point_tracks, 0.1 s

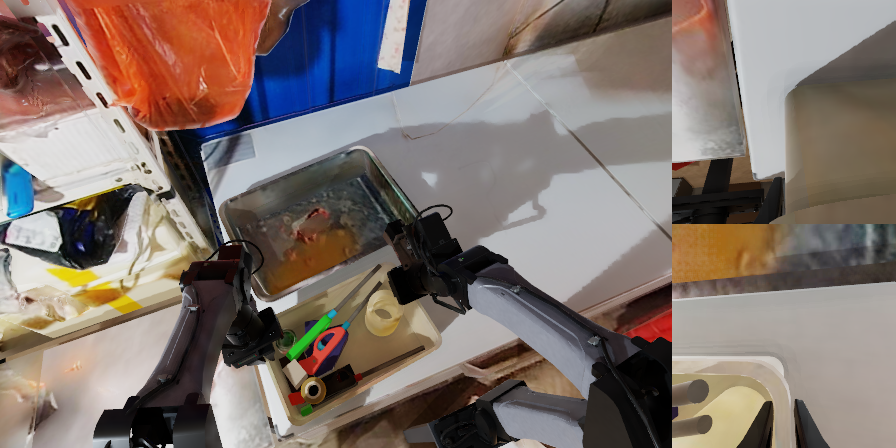R 129 117 775, -27 20 94, 89 -32 32, 17. L -125 244 704, 24 67 70, 89 -44 12, 6. Camera 796, 0 -50 -86
0: (428.5, 277.1, 0.662)
1: (391.4, 284.8, 0.769)
2: (406.8, 278.0, 0.781)
10: (241.4, 324.8, 0.620)
11: (274.7, 352.7, 0.706)
12: (261.9, 359.4, 0.703)

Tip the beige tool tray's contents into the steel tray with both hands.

0: (428.7, 274.8, 0.660)
1: (392.2, 285.5, 0.766)
2: (407.6, 278.7, 0.778)
10: (242.1, 324.7, 0.618)
11: (274.5, 352.3, 0.705)
12: (264.7, 357.6, 0.703)
